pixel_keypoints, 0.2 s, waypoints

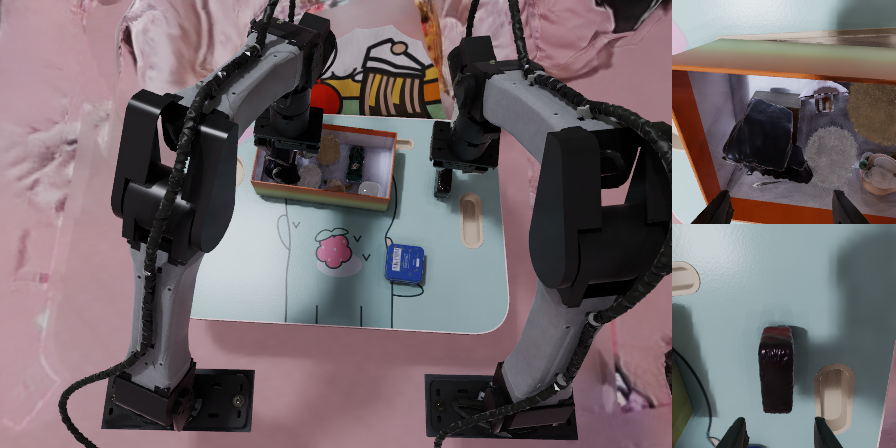R 196 -97 796, 1 28 96, 99 15 -6, 39. L -81 -124 797, -11 36 93, 99 12 7, 59. Camera 819, 0 -28 -96

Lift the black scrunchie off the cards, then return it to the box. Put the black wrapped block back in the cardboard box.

R634364499599409499631417500 L443317479468379487418366486
